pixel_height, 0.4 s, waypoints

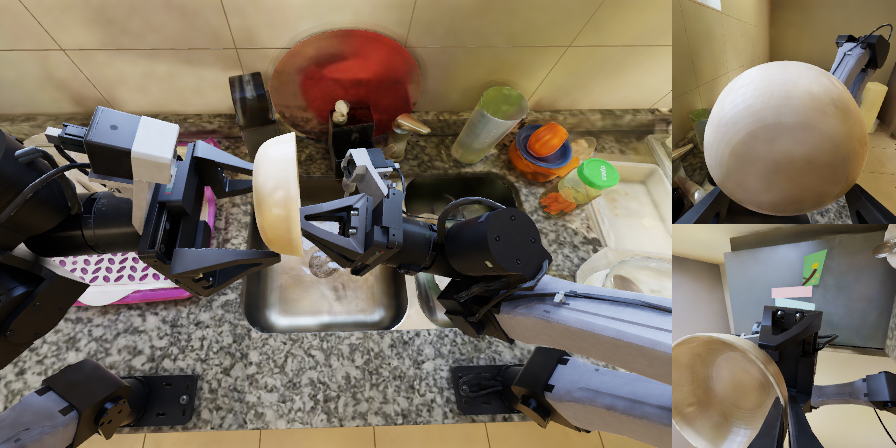R -32 274 130, -95 -29 11, -29 96 -3, 4. L -62 249 123, 100 2 8, 8 -7 -99, 83. Camera 710, 1 91 42, 100 -1 0

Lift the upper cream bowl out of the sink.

R301230410495499491496 L261206476506499497489
